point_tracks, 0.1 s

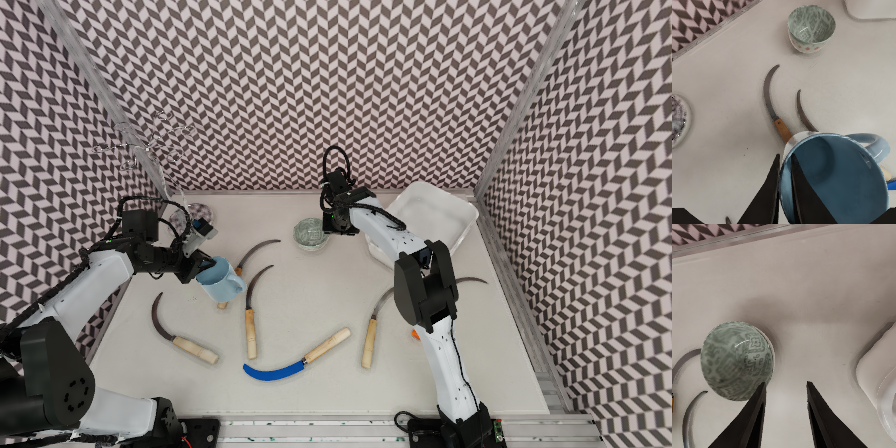R 4 12 889, -13 24 96, 99 8 12, 39. L -328 98 769, 46 14 88, 72 52 -46, 11. Camera 798, -1 -63 -78
0: (343.4, 217.7, 0.773)
1: (327.5, 227.2, 0.885)
2: (346.9, 228.7, 0.892)
10: (165.5, 260.0, 0.663)
11: (213.0, 265.1, 0.762)
12: (206.8, 258.2, 0.776)

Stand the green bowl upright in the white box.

0: (341.3, 217.0, 0.762)
1: (322.9, 225.2, 0.872)
2: (342.5, 226.0, 0.883)
10: (165.4, 260.0, 0.663)
11: (211.9, 263.8, 0.764)
12: (207.8, 259.4, 0.773)
